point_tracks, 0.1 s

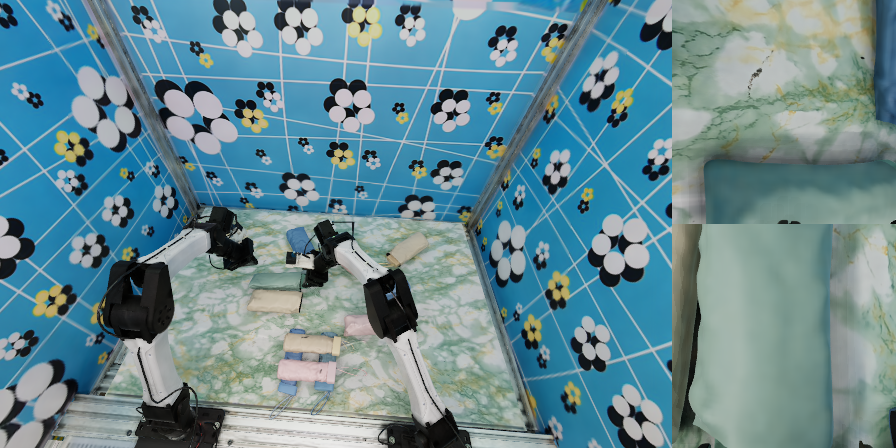R -103 179 962, -59 53 61, -3 -77 64, 62. L -270 124 936, 42 41 81, 86 -46 -21, 0. Camera 874, 2 -67 -74
0: (325.8, 260.6, 0.889)
1: (305.2, 287.4, 0.936)
2: (306.1, 266.1, 0.988)
10: (228.3, 249.1, 0.839)
11: (257.0, 260.2, 0.934)
12: (252.2, 262.8, 0.938)

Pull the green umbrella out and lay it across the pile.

0: (325.2, 266.1, 0.907)
1: (305.3, 292.6, 0.951)
2: (306.5, 272.6, 1.005)
10: (228.4, 249.1, 0.839)
11: (257.1, 260.1, 0.934)
12: (252.2, 262.7, 0.938)
